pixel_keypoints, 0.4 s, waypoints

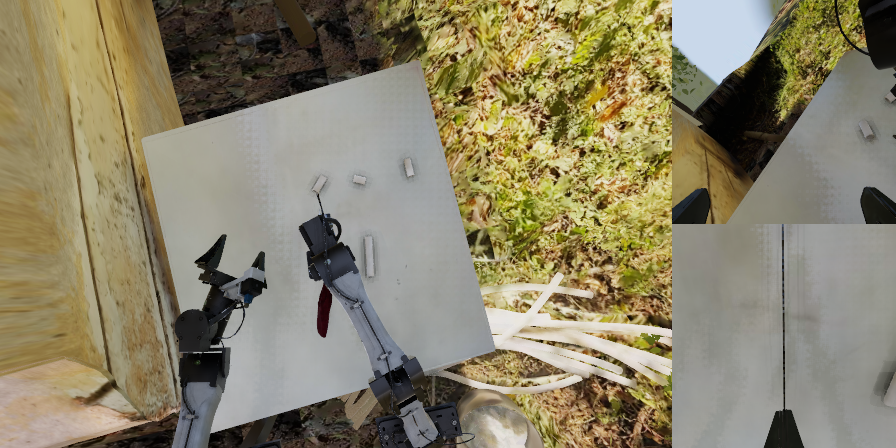R -22 98 964, -9 11 99, 99 -11 10, 2. L -195 52 792, 31 -91 29, 70 42 58, 92. Camera 1056, 0 -16 -99

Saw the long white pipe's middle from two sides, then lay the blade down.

R498564465496558472502555470 L413679603460629599443607571
